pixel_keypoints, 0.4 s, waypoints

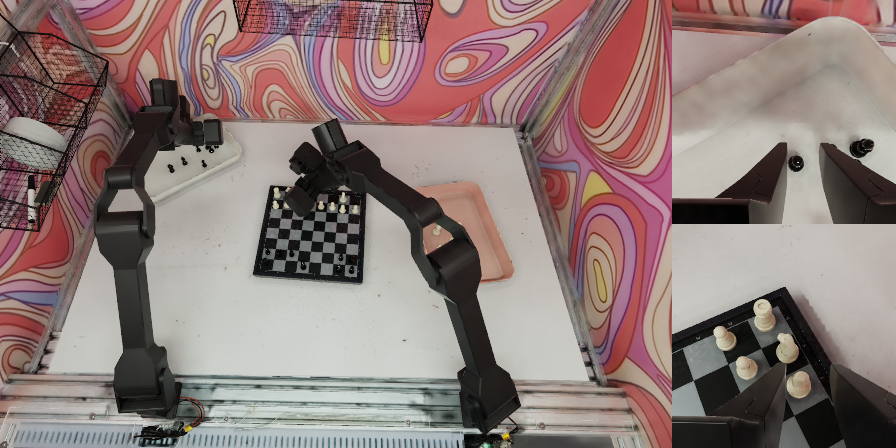R -81 -95 948, -57 7 82, 53 -72 44, 22. L -375 -228 1039, -6 -14 99, 100 -5 5, 16. Camera 848, 2 -51 -86

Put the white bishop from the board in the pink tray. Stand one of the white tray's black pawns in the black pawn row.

R488435525457460523469439526 L348379539370382535353383535
